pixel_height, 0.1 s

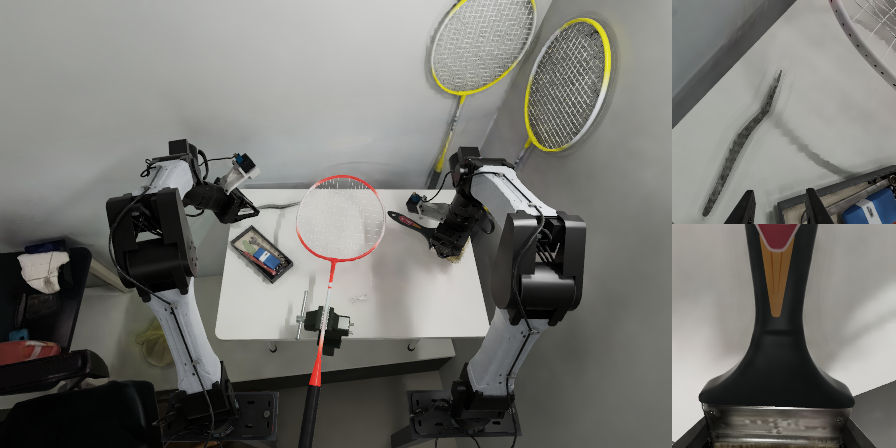R 277 791 450, 1 100 -1, 53 0 85, 71. L -181 790 534, 63 73 24, 56 -22 -80, 34. Camera 859, 2 85 53, 100 -3 0

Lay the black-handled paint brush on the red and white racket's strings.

R443237092497544500494 L252214064473459508501
